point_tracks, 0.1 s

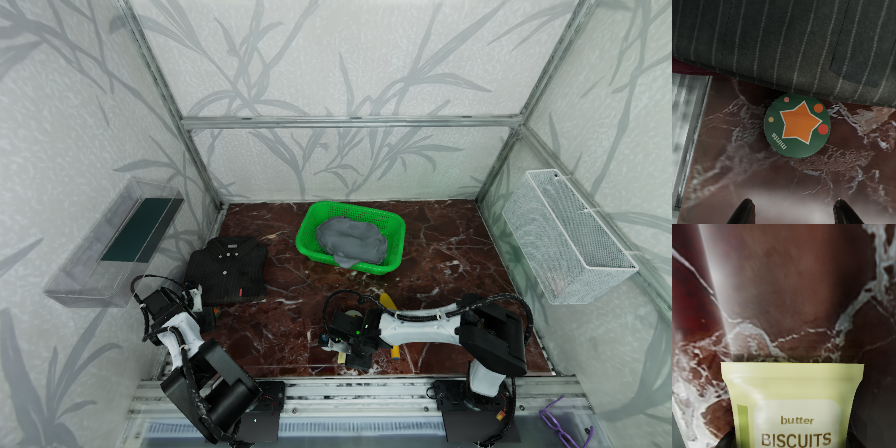R 55 387 817, -14 62 77, 16 -75 64, 49. L -395 289 833, -11 24 96, 96 -22 16, 39. Camera 885, -1 -64 -77
0: (363.7, 343.0, 0.725)
1: (353.3, 367.3, 0.795)
2: (356.0, 342.7, 0.839)
10: (188.9, 324.2, 0.717)
11: (215.3, 317.2, 0.837)
12: (194.9, 322.6, 0.828)

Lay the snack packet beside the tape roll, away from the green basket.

0: (363.6, 343.1, 0.725)
1: (352.8, 371.1, 0.789)
2: (356.3, 339.5, 0.846)
10: (189.0, 324.3, 0.717)
11: (221.2, 315.8, 0.840)
12: (189.0, 324.2, 0.825)
